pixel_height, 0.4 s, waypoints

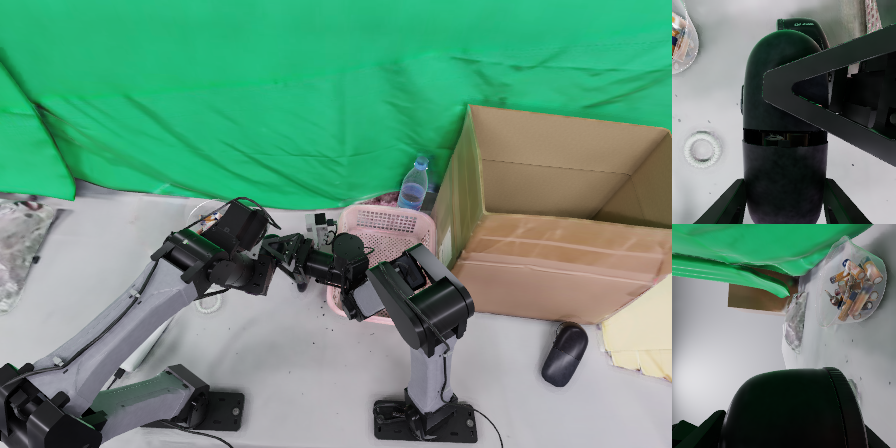R -119 739 413, -95 5 32, 9 99 10, 77. L -141 707 343, 15 92 36, 97 -6 -25, 53. Camera 877, 2 84 55, 100 -2 0

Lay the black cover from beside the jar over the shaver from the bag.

R272253135501499500459 L255278166499498501495
